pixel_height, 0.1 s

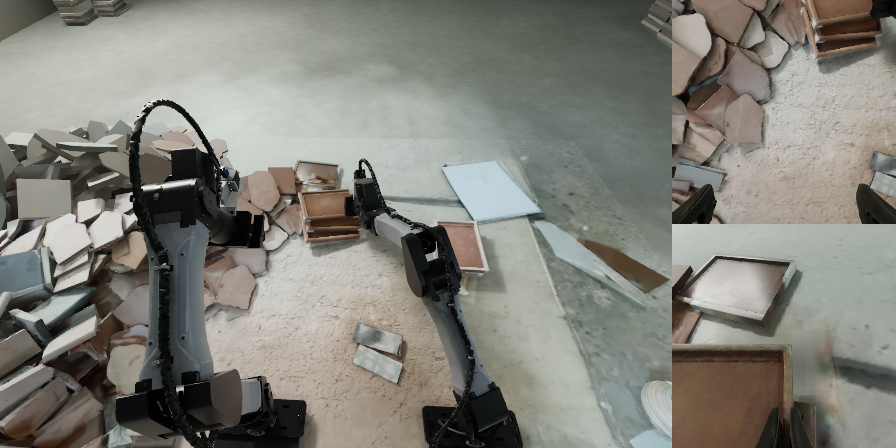R 44 772 745, -26 52 82, 97 14 21, 9. L -208 506 387, 5 89 46, 100 -3 -5, 93. Camera 824, -1 77 64, 100 2 0

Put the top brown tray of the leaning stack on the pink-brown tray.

R352193079506500502491 L239236318
